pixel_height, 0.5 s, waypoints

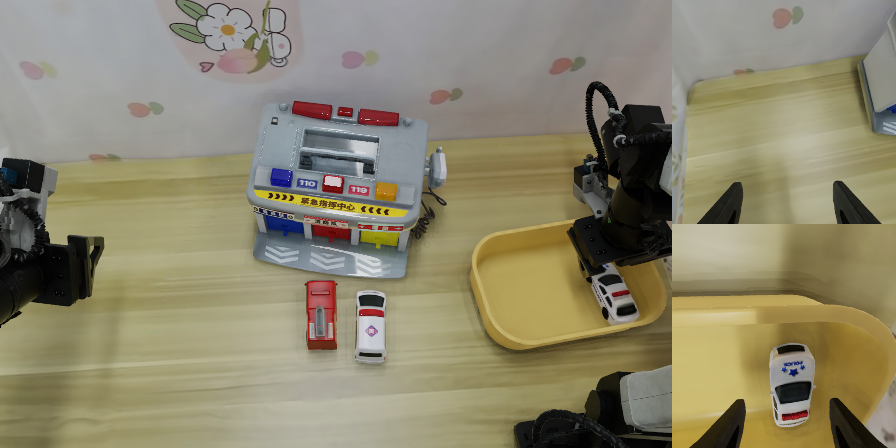R 371 690 317, 18 98 -5, 96 -16 21, 60. L -308 572 289, 9 68 73, 99 0 -12, 63. Camera 752, 0 88 48, 100 0 0

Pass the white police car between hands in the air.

R600276018502499500501 L069243180500500500499
